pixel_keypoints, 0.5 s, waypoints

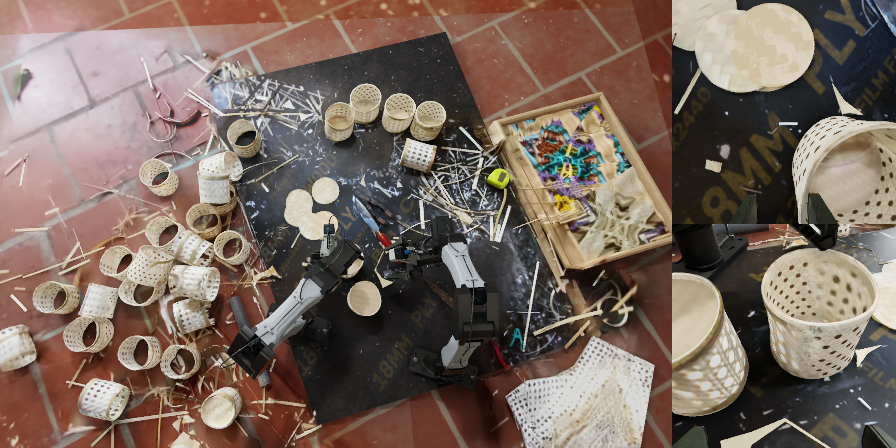R 161 118 1343, -88 22 43, -10 -95 28, 83. L -21 95 1328, -3 -21 98, 100 -2 3, 28. Camera 1423, 0 -26 -96

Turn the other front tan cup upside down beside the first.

R580541516544575516541531515 L472563487486554486479555491
